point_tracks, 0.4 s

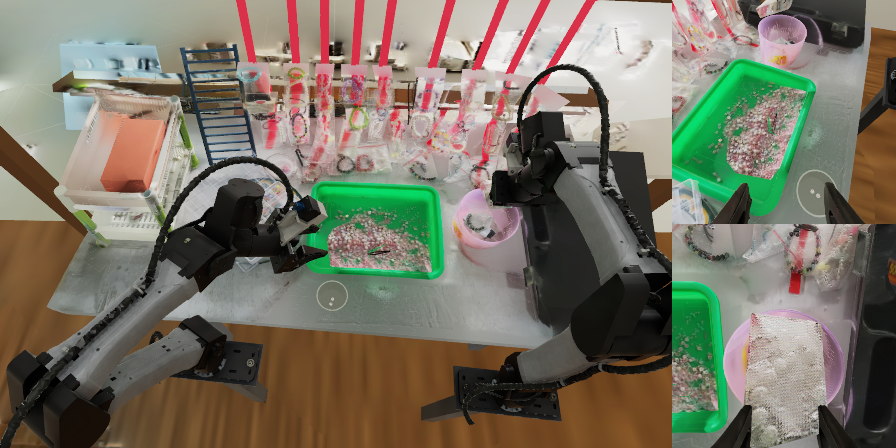R 355 -55 836, 1 17 98, 100 4 -1, 43. L -36 33 738, 80 4 60, 31 83 -47, 51. Camera 871, 2 -48 -87
0: (529.7, 182.5, 0.718)
1: (487.8, 197.5, 0.836)
2: (517.5, 198.7, 0.835)
10: (258.2, 240.2, 0.666)
11: (322.3, 257.7, 0.722)
12: (311.5, 225.7, 0.755)

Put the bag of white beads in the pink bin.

0: (520.5, 199.3, 0.749)
1: (481.8, 213.5, 0.866)
2: (507.7, 214.0, 0.867)
10: (258.2, 240.2, 0.666)
11: (322.3, 257.9, 0.721)
12: (311.5, 225.5, 0.755)
